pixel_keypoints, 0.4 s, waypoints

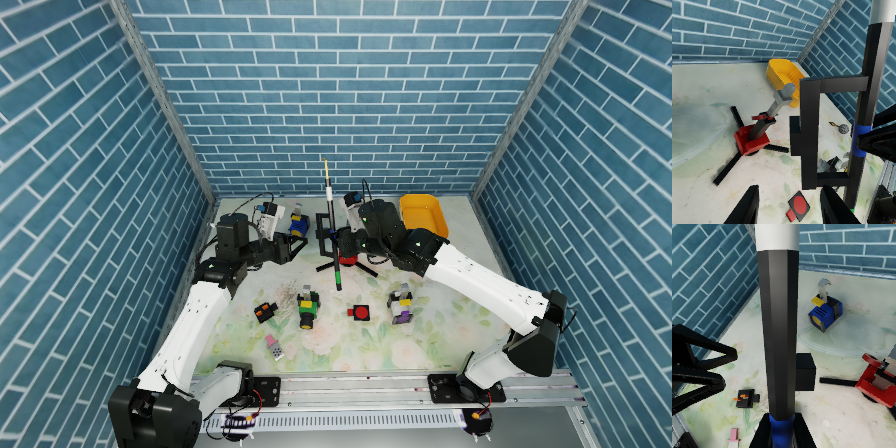R -2 32 715, -66 -7 75, 75 -19 64, 14. L -99 43 731, 74 -20 64, 67 11 -73, 42. Camera 877, 1 -64 -77

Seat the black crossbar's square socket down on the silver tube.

R556506378512488400519488389 L415557547463540519450523523
